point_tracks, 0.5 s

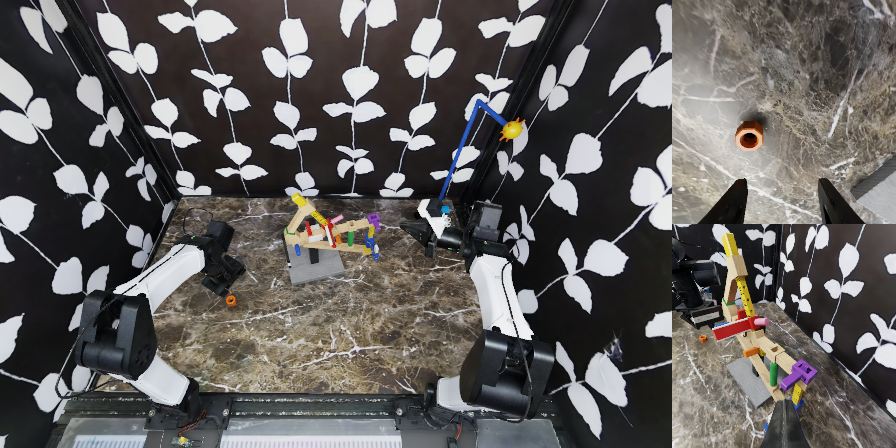R 175 6 769, -86 -25 45, 47 -75 47, 0. L -306 181 899, 4 52 85, 53 -74 43, 51. Camera 892, 1 -64 -77
0: (454.1, 239.5, 0.715)
1: (403.8, 229.4, 0.764)
2: (406.6, 223.5, 0.774)
10: (217.9, 269.1, 0.797)
11: (240.7, 275.4, 0.914)
12: (224.7, 295.0, 0.884)

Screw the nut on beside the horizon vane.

0: (454.1, 239.5, 0.715)
1: (403.8, 229.4, 0.764)
2: (406.6, 223.5, 0.773)
10: (216.1, 271.2, 0.803)
11: (234.9, 282.4, 0.916)
12: (218.5, 300.9, 0.878)
